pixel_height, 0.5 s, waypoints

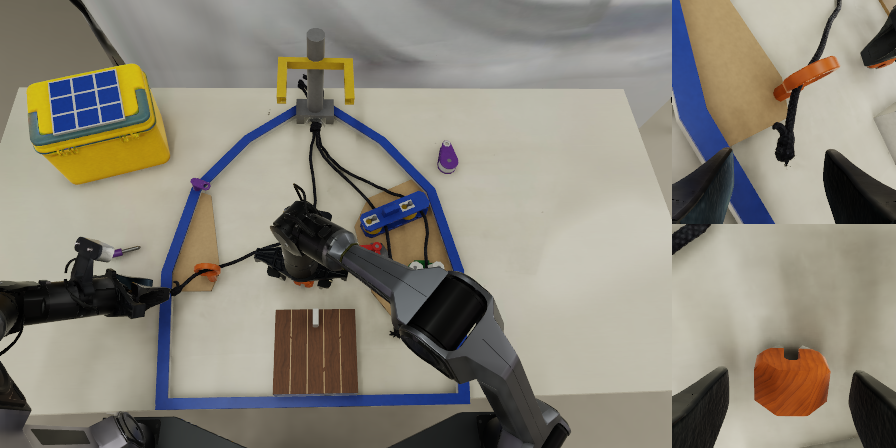R -22 826 276, 2 100 -2, 97 -2 -23, 64. L -274 771 232, 65 68 33, 75 -50 -43, 47. Camera 857, 4 90 42, 100 -5 0

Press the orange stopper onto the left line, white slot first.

R304279021500498500482 L153290086500500500500
